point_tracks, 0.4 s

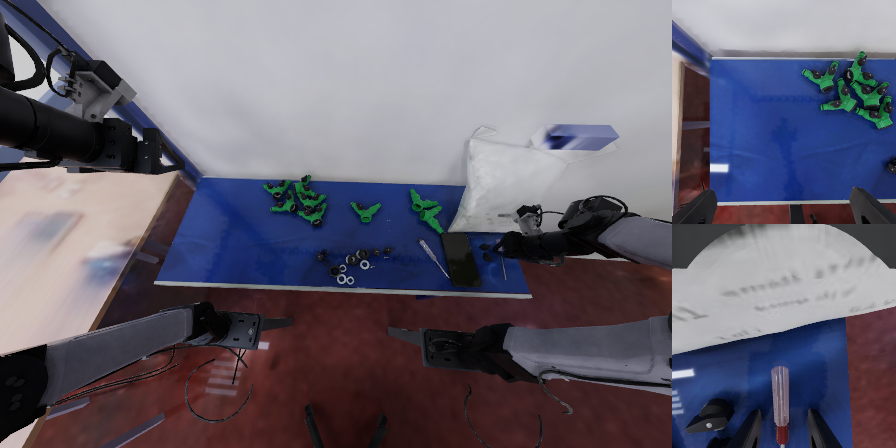R 502 79 562, 6 23 97, 97 20 -10, 35. L -332 -111 339, 4 -2 100, 100 3 -4, 92. Camera 562, -2 -44 -90
0: (544.7, 245.4, 0.446)
1: (493.9, 248.5, 0.565)
2: (513.6, 252.4, 0.559)
10: (47.3, 130.9, 0.219)
11: (182.1, 162.9, 0.337)
12: (122.8, 161.9, 0.342)

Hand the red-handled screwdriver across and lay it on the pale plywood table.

0: (544.5, 245.3, 0.446)
1: (500.0, 249.6, 0.563)
2: (507.1, 251.1, 0.561)
10: (47.2, 130.9, 0.219)
11: (182.1, 163.0, 0.337)
12: (122.8, 161.9, 0.342)
